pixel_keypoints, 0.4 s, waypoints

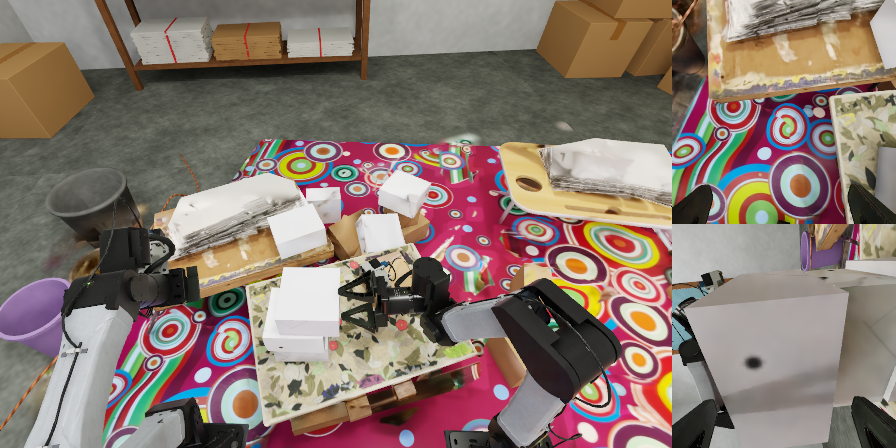R 19 173 721, -100 8 5, 9 73 67, 91. L -341 134 705, -10 16 98, 98 -15 12, 92. Camera 1026, -2 -68 -73

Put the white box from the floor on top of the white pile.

R563597459503576448506623467 L313598500368589501310602500
